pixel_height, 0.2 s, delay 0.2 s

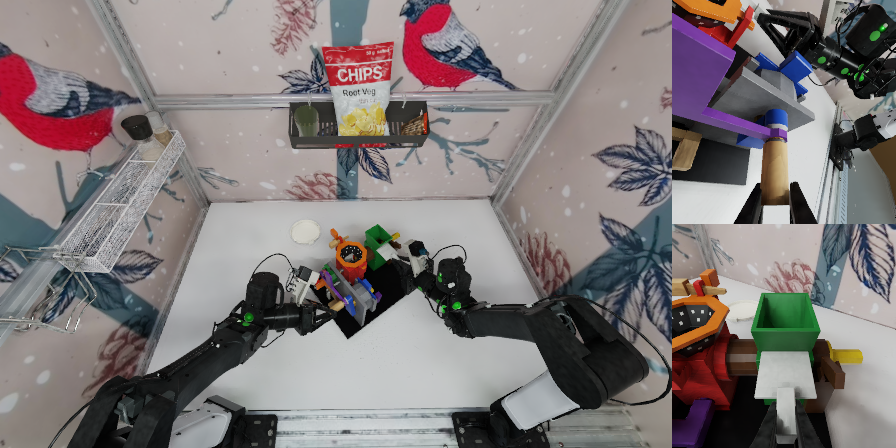R 172 683 442, -56 27 78, 81 0 58, 12. L -22 672 283, 90 37 22, 42 -69 -59, 17. Camera 798, -1 76 65, 100 1 0

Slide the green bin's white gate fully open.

R402265115500500500495 L329312126500500500483
